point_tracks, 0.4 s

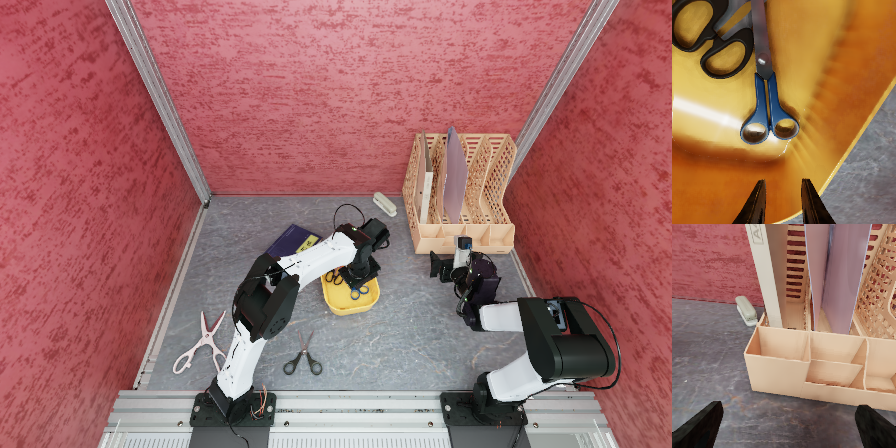R 338 88 930, -10 -56 82, 99 -10 5, 92. L 77 170 904, 17 55 82, 84 -52 18, 27. Camera 892, 1 -63 -78
0: (465.4, 281.4, 0.831)
1: (429.7, 255.0, 0.927)
2: (465.8, 251.1, 0.933)
10: (357.9, 263.8, 0.806)
11: (368.9, 277.4, 0.908)
12: (355.7, 286.2, 0.900)

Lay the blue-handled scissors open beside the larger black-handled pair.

0: (465.4, 281.4, 0.831)
1: (429.7, 254.9, 0.927)
2: (465.9, 251.0, 0.933)
10: (356.8, 260.3, 0.801)
11: (368.8, 273.2, 0.905)
12: (355.9, 282.6, 0.897)
